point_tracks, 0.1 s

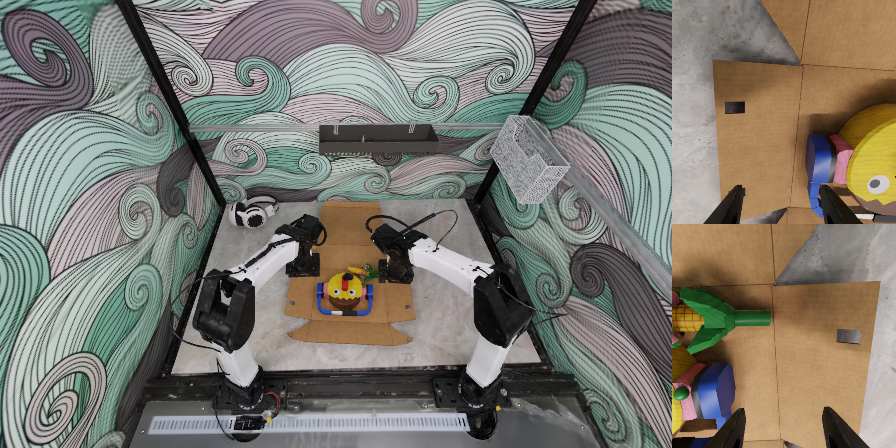R 182 184 893, 2 52 85, 100 5 -5, 50. L -97 163 892, 3 52 85, 100 -4 -1, 50. Camera 890, -1 -65 -76
0: (397.7, 265.7, 0.791)
1: (380.6, 279.3, 0.895)
2: (402.1, 280.7, 0.891)
10: (301.2, 258.9, 0.789)
11: (317.0, 273.4, 0.891)
12: (295.7, 274.3, 0.892)

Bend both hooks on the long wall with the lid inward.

0: (401.1, 255.4, 0.812)
1: (381.8, 266.8, 0.920)
2: (402.6, 268.5, 0.920)
10: (298.0, 249.5, 0.812)
11: (315.1, 262.7, 0.916)
12: (294.5, 263.5, 0.920)
